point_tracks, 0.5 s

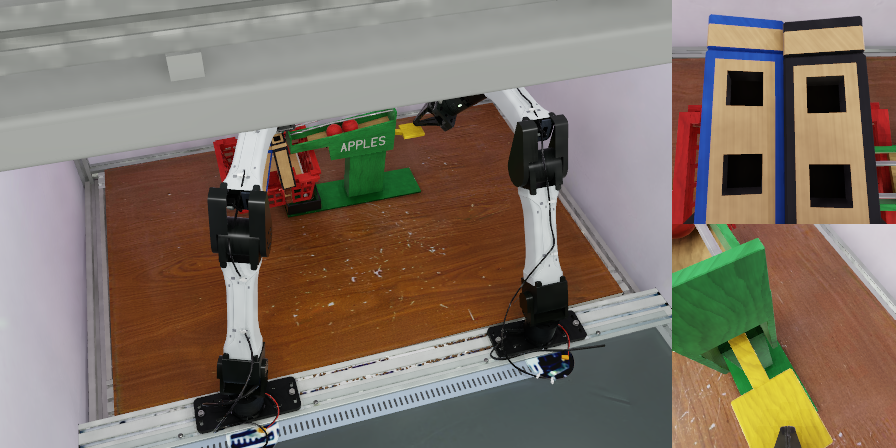R 196 -243 1524, -69 33 64, 26 -72 65, 0. L -156 -216 1385, -16 0 99, 97 -21 16, 69. Camera 1164, 1 -67 -74
0: (460.1, 98.2, 1.447)
1: (418.0, 124.0, 1.518)
2: (419.5, 118.8, 1.531)
10: (266.5, 113.8, 1.267)
11: (283.6, 119.6, 1.392)
12: (242.9, 127.2, 1.378)

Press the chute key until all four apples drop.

0: (460.1, 98.3, 1.447)
1: (418.0, 124.0, 1.518)
2: (419.5, 118.7, 1.531)
10: (269.9, 115.9, 1.283)
11: (283.0, 123.2, 1.409)
12: (247.4, 129.5, 1.394)
